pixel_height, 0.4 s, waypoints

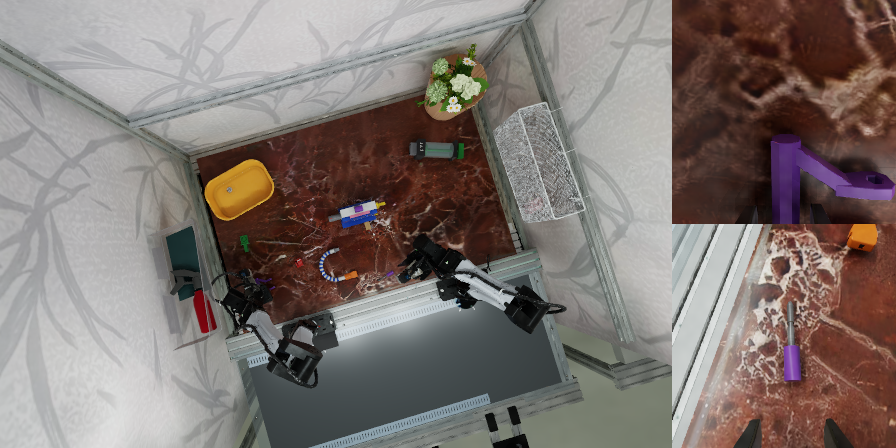R 247 1320 -102, -57 77 -29, -51 -5 86, 34. L -295 1358 -180, -8 97 25, 91 -3 41, 27. Camera 1378, 0 100 5, 100 0 0

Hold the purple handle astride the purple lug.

R403269058500500500501 L260289017500500500499
